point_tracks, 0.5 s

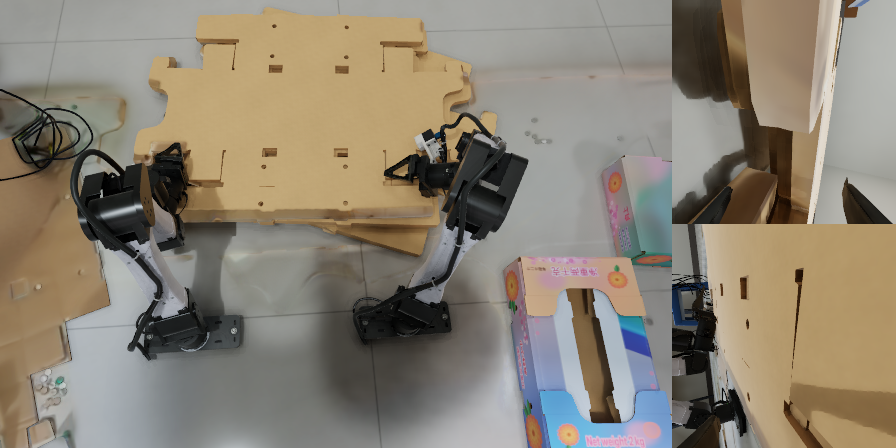R 141 -106 1056, -87 1 50, 48 28 83, 77. L -378 -160 1082, 1 -78 62, 3 -62 -78, 66. Camera 1007, 4 -36 -93
0: (446.1, 175.8, 0.996)
1: (387.9, 171.3, 1.016)
2: (403.1, 186.1, 1.096)
10: (168.1, 194.7, 1.008)
11: (175.6, 144.4, 1.049)
12: (184.2, 170.5, 1.116)

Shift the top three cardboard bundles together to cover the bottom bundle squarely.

0: (446.3, 174.3, 0.990)
1: (387.7, 169.8, 1.009)
2: (403.2, 184.9, 1.090)
10: (169.2, 184.3, 1.016)
11: (176.6, 134.9, 1.058)
12: (185.1, 161.4, 1.125)
